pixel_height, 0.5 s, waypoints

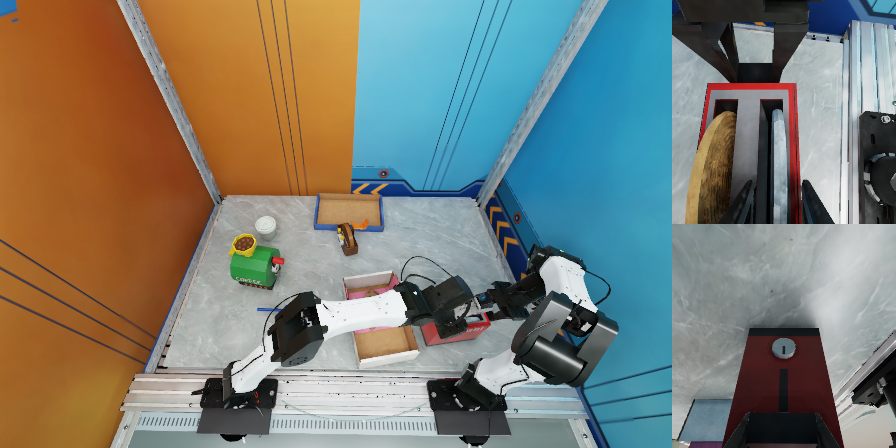R 430 770 309, -36 93 -5, 13 0 -99, 36. L 326 733 272, 70 71 9, 13 -1 -99, 31. Camera 882, 0 77 64, 100 0 0

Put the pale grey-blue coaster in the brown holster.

R488313111500500501464 L461320148502499500499
